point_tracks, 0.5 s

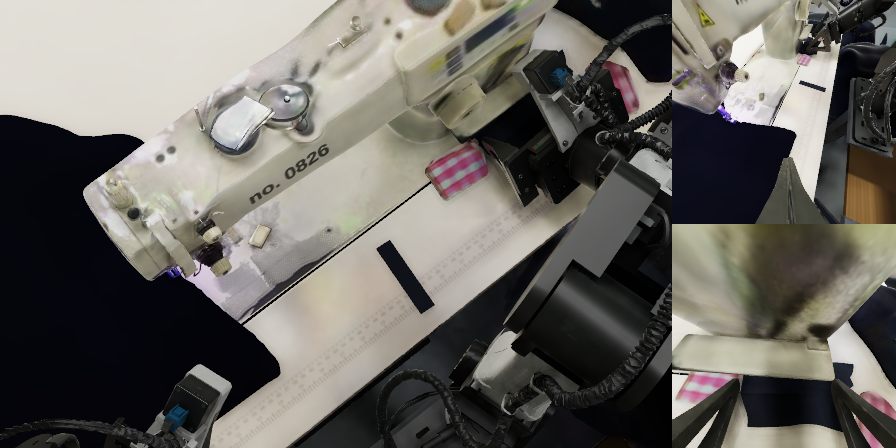R 192 -109 1036, -50 -45 74, 75 -65 12, 92. L -107 160 884, 43 -53 73, 85 51 -13, 0. Camera 1005, 0 -25 -97
0: (609.1, 164.7, 0.947)
1: (485.5, 151.4, 1.029)
2: (566.1, 81.3, 1.042)
10: (132.5, 511.8, 0.795)
11: (221.6, 415.8, 0.882)
12: (202.3, 403.6, 0.885)

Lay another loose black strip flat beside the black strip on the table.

0: (609.3, 163.5, 0.948)
1: (485.1, 151.9, 1.030)
2: (567.1, 80.7, 1.044)
10: (132.4, 511.7, 0.795)
11: (221.6, 415.7, 0.882)
12: (202.2, 403.4, 0.885)
